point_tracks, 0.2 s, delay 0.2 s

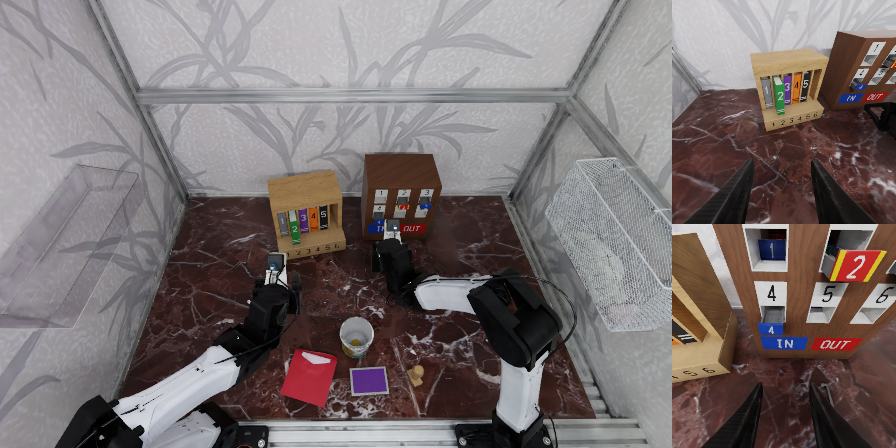R 143 59 984, -1 -44 90, 100 -2 0, 49. L -122 126 830, 7 -50 87, 100 6 -4, 56. Camera 889, 0 -64 -77
0: (393.6, 268.4, 0.876)
1: (374.4, 245.3, 0.984)
2: (398.9, 244.7, 0.984)
10: (273.2, 313.0, 0.726)
11: (300.4, 277.9, 0.828)
12: (268.6, 275.7, 0.832)

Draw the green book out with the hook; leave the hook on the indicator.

0: (408.7, 289.3, 0.841)
1: (388.5, 263.6, 0.950)
2: (412.2, 263.5, 0.950)
10: (273.2, 313.1, 0.726)
11: (300.5, 278.0, 0.828)
12: (268.5, 275.8, 0.832)
